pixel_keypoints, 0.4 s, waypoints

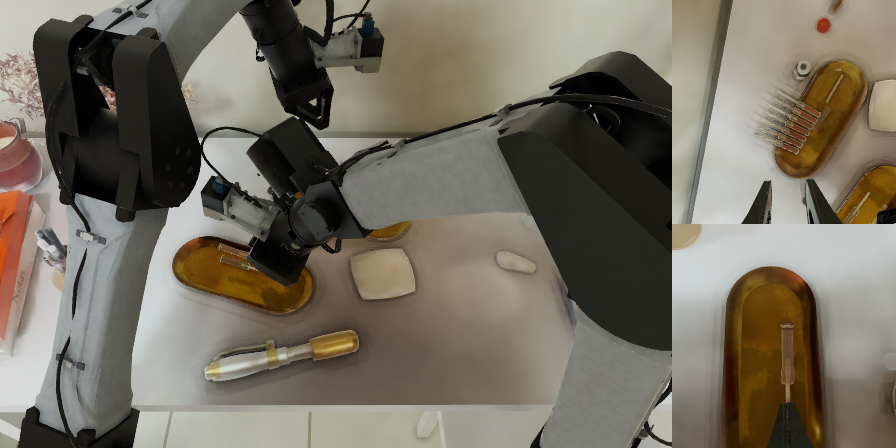R -101 44 630, -52 33 79, 34 -77 54, 2. L -24 -152 655, 32 53 78, 24 75 -61, 25. Camera 573, 0 -62 -78

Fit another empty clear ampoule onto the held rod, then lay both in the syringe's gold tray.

R457518519415572515421557512 L449233501487355498479323503
